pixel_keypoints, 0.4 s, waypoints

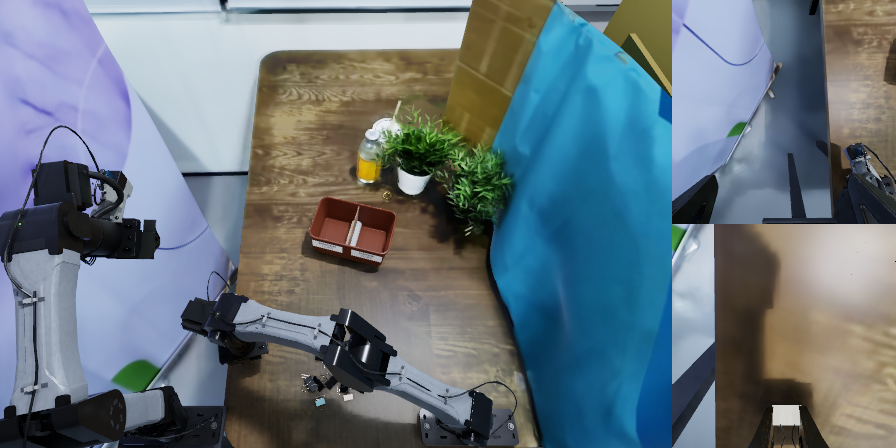R -200 302 936, -2 56 83, 97 -20 15, 18. L -380 32 753, -1 10 99, 100 1 1, 92. Camera 965, 1 -55 -84

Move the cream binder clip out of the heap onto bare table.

R401663468403690473413687471 L259518500
